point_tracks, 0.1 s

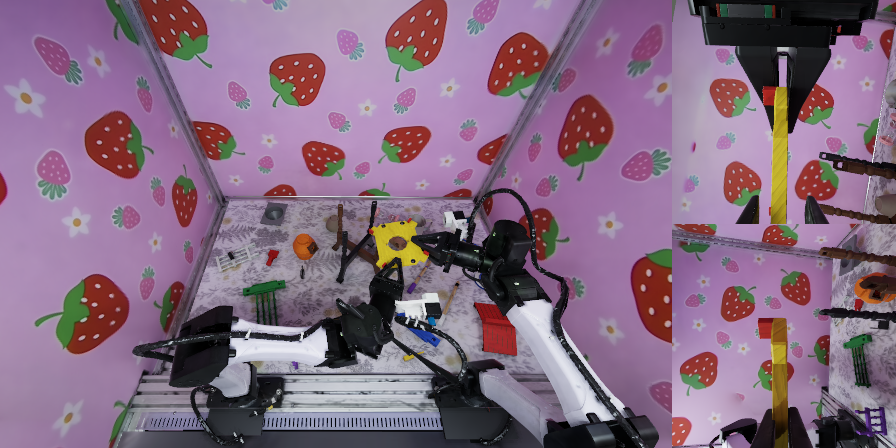R 195 41 656, -88 -27 38, 16 59 79, 8. L 140 97 627, 42 -76 50, 15 60 79, 27. Camera 882, -1 -64 -77
0: (470.3, 256.9, 0.610)
1: (417.4, 237.9, 0.645)
2: (416.5, 244.2, 0.667)
10: (379.0, 314.5, 0.567)
11: (396.6, 271.1, 0.645)
12: (397.0, 261.3, 0.608)

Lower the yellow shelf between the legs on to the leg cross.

0: (470.3, 256.9, 0.610)
1: (417.2, 238.8, 0.648)
2: (416.6, 243.3, 0.664)
10: (379.0, 314.5, 0.567)
11: (396.6, 270.6, 0.643)
12: (397.0, 261.8, 0.610)
